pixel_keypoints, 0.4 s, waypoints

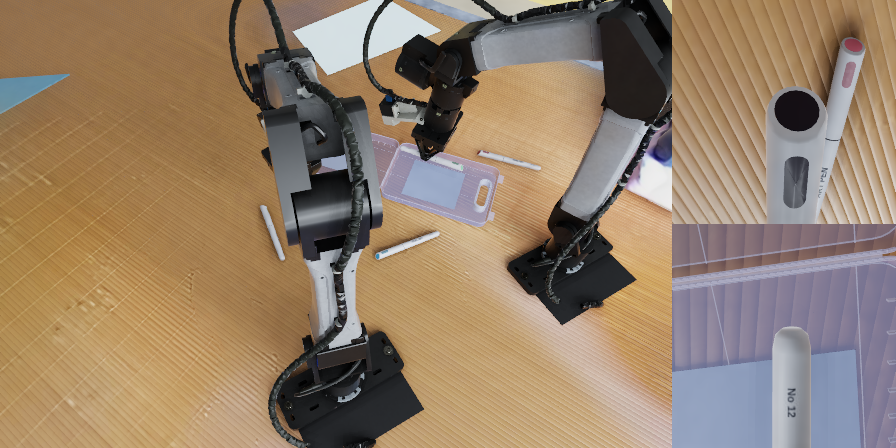R 181 -141 899, -7 53 84, 49 -72 49, 11. L -60 -77 808, 5 50 86, 83 -50 24, 12. Camera 720, 0 -57 -82

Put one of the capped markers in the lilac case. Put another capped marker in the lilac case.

R623335538602403536605394531 L480329555489387552482397554
